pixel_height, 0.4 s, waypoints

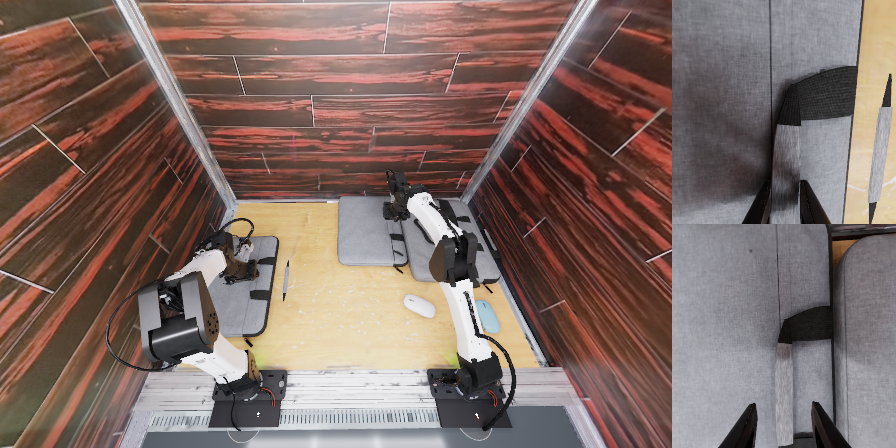R 233 713 616, 2 92 40, 100 0 -5, 41. L -308 754 369, 17 95 27, 98 -19 3, 18. Camera 801, 0 78 63, 100 1 0

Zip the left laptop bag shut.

R391218073500499500501 L255274048501502497524
